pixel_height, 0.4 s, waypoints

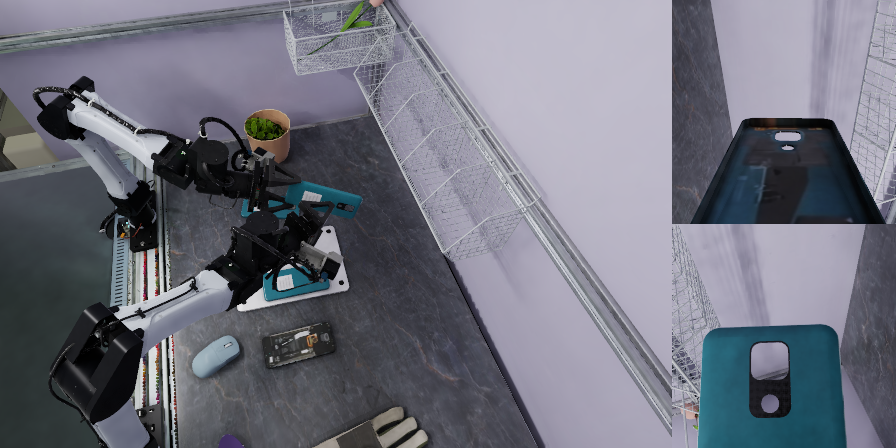R -28 708 499, 68 23 70, -29 96 -3, 92. L -97 688 558, 95 29 6, 29 -95 8, 76. Camera 929, 0 82 57, 100 0 0

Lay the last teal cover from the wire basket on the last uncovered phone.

R323220217499500500501 L289201240500507500486
